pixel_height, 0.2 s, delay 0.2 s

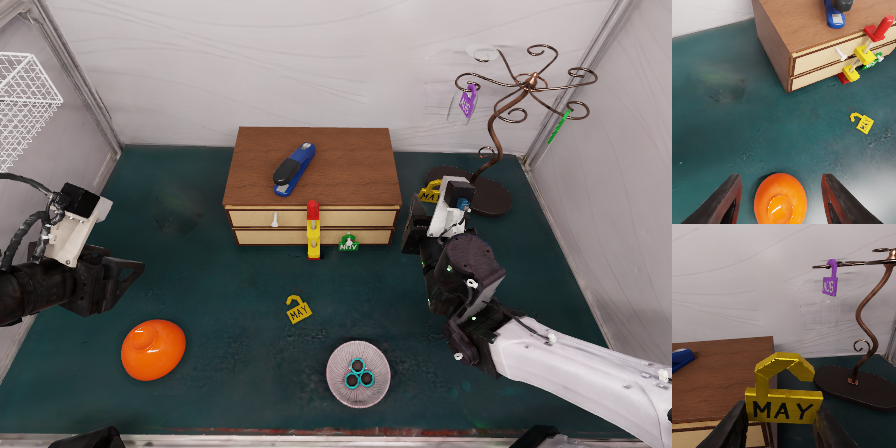R 174 453 398, 2 1 100, 100 6 -2, 44. L -298 451 268, 28 67 69, 93 0 -38, 56. Camera 688, 3 79 61, 100 -3 0

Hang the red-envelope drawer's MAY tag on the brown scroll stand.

R468160254519495493496 L119262237500500500501
